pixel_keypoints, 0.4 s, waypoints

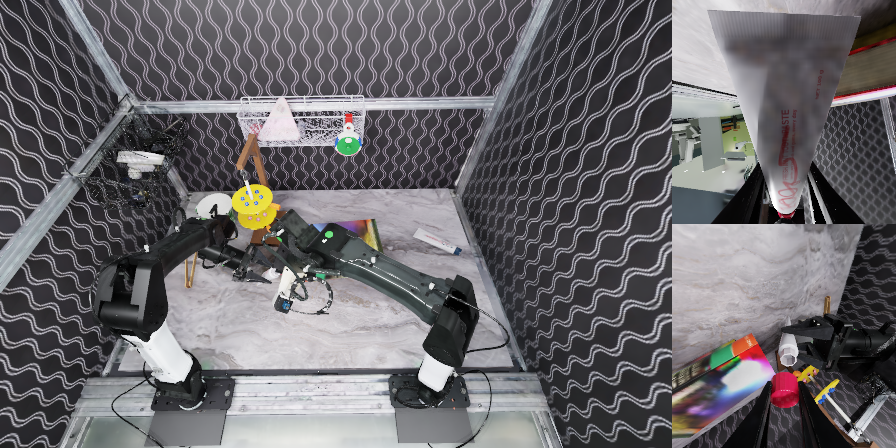R -128 112 723, -49 30 82, -84 -41 -35, 27. L -187 142 806, 86 43 26, 27 -83 48, 37. Camera 867, -1 -63 -78

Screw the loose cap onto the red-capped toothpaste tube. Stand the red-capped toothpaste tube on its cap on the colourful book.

R464554521450569512443565525 L393549501436570489433580511
